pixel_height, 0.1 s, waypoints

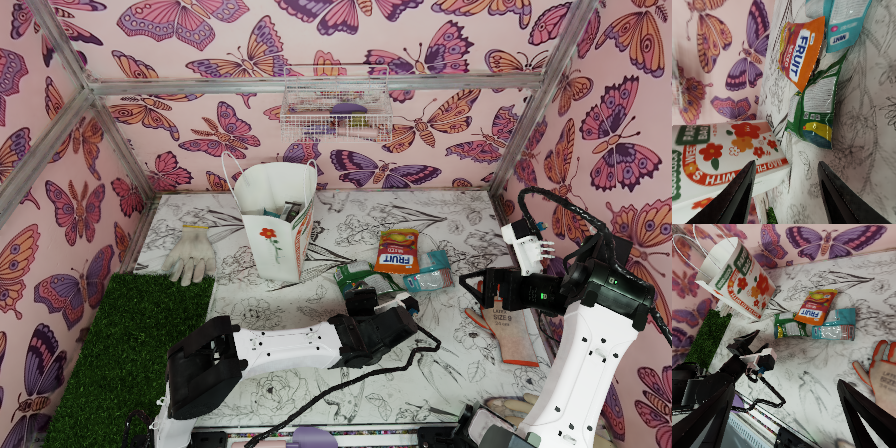R 267 584 340, -53 62 58, 85 42 32, 94. L 62 767 402, 3 48 88, 25 85 -47, 58. Camera 898, 0 78 63, 100 0 0

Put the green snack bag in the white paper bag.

R482279315500500500500 L370302100508500512501
